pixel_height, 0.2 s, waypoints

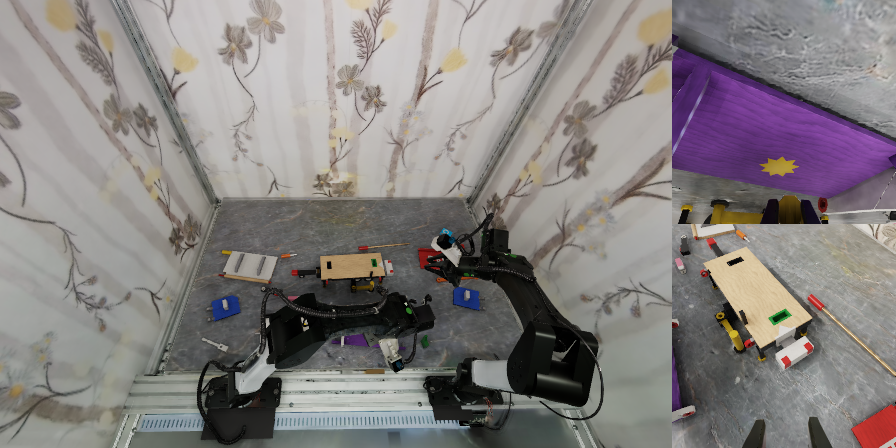R 295 717 438, -72 57 40, 49 -1 87, 24. L 117 832 284, -18 94 29, -90 -4 -43, 13. Camera 893, 1 77 64, 100 -1 0

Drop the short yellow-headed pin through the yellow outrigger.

R430264176500500500499 L374326076501500496487
